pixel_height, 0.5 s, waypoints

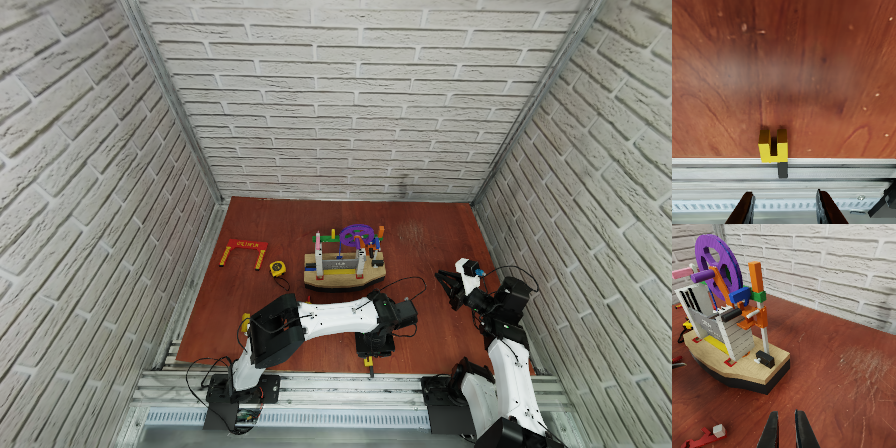R 317 706 369, -62 23 76, 78 0 63, 11. L 120 846 189, 5 98 -20, 100 -4 5, 40. Camera 915, 1 79 62, 100 -2 0

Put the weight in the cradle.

R441275209500500500499 L370354061501499506501
